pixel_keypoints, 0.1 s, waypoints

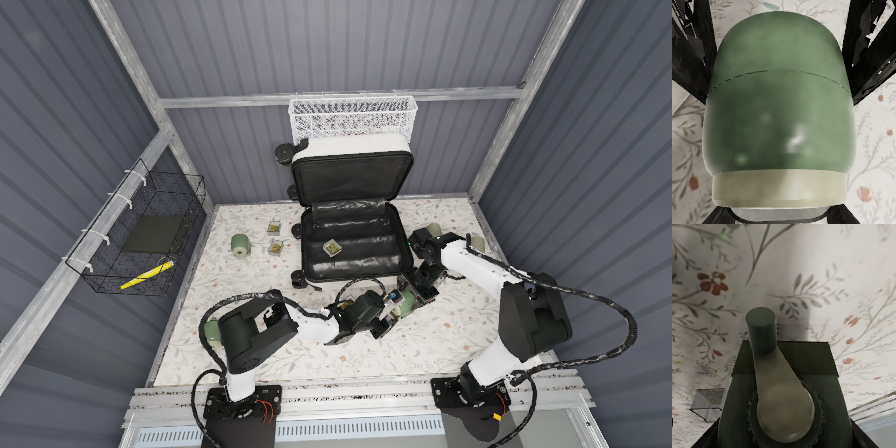R 215 230 837, -30 73 61, 50 67 -56, 62. L 165 278 848, 70 11 70, 49 65 -58, 54. Camera 873, -2 -65 -76

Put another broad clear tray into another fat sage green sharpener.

R590576501563598497578628505 L532640507562646507550620500
